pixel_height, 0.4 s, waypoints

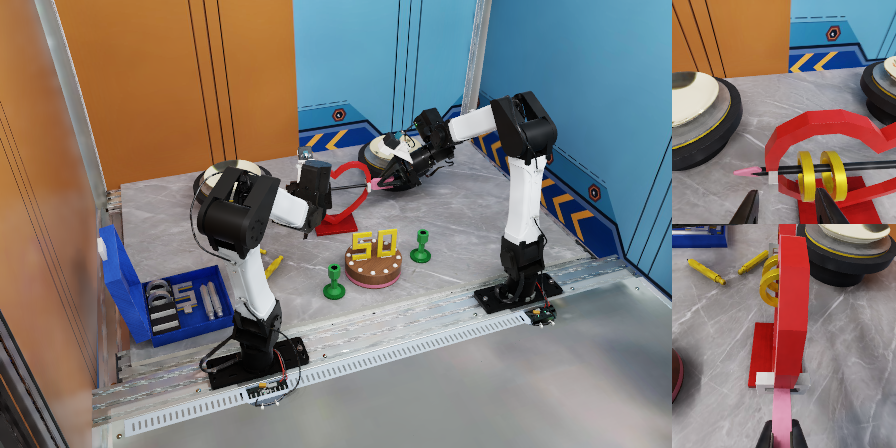R 117 796 1235, -86 50 -12, -18 -8 98, 10. L -71 756 1149, -12 31 94, 99 -2 13, 36. Camera 920, 0 60 80, 100 0 0

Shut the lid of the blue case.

R384182123492500499490 L306188163500500500501
